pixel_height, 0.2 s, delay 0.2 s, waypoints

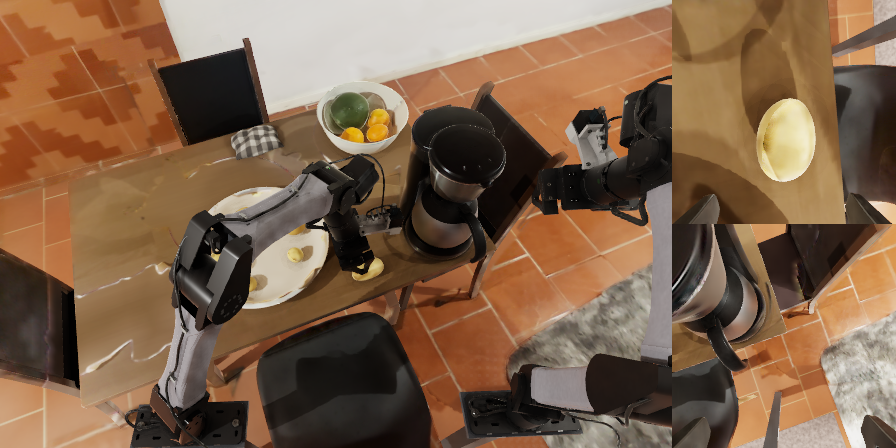R 368 538 415, -2 88 48, 100 0 4, 92. L 36 767 437, 28 96 -5, 23 -12 -97, 78. Camera 848, -1 83 56, 100 1 0

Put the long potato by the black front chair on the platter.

R566196310500500500500 L364265036499500499501
